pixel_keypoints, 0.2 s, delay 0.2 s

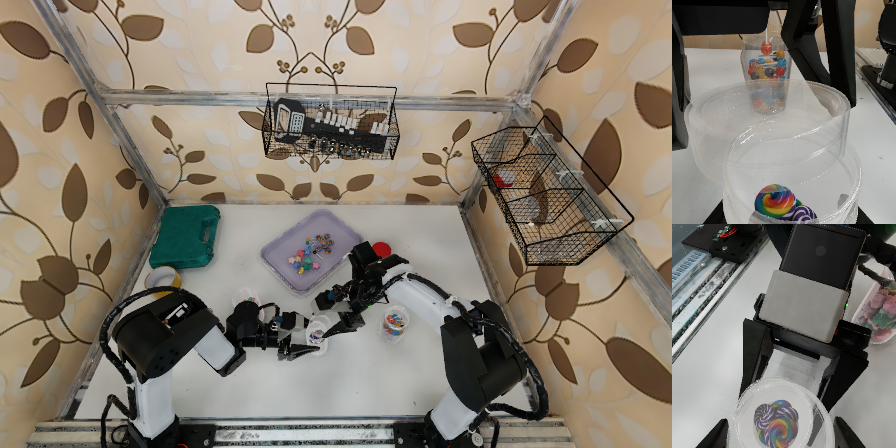R -34 240 732, -78 59 22, -40 -73 56, 55. L -53 287 772, 98 10 16, 3 76 -65, 55. Camera 850, 2 -64 -77

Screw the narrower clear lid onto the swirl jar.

R520615503487671515480639505 L432665500479685508480651494
